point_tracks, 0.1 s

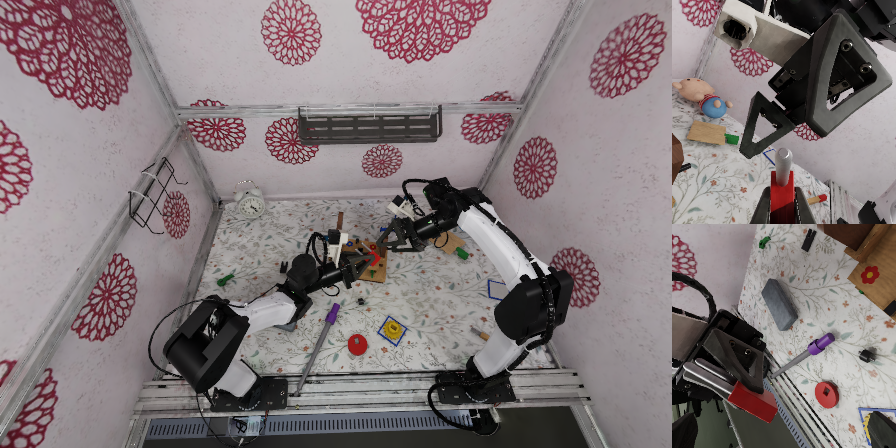R 144 58 754, -80 44 40, 53 23 81, 98. L 89 90 743, 93 -33 16, 27 31 -91, 12. Camera 891, -1 -64 -77
0: (430.4, 225.9, 0.706)
1: (380.2, 241.5, 0.706)
2: (396.7, 248.9, 0.801)
10: (327.3, 274.1, 0.724)
11: (371.5, 260.3, 0.729)
12: (367.0, 255.4, 0.758)

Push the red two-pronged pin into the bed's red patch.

0: (438.1, 228.9, 0.710)
1: (389.2, 247.1, 0.708)
2: (400.4, 243.5, 0.813)
10: (335.2, 270.5, 0.731)
11: (376.3, 253.3, 0.750)
12: (373.3, 252.2, 0.769)
